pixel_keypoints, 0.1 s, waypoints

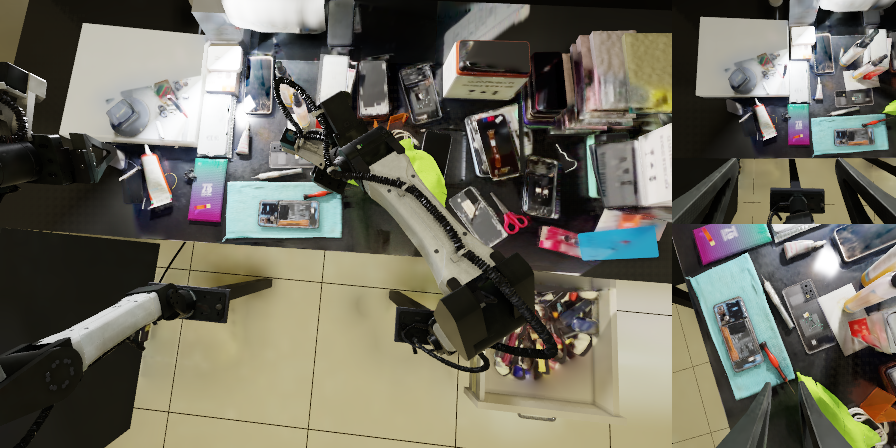R -31 -117 647, -39 -3 92, 38 -92 13, 27. L -407 -117 472, 7 -37 93, 100 7 -5, 94. Camera 759, -4 -13 -99

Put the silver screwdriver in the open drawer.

R487396528463428519467402517
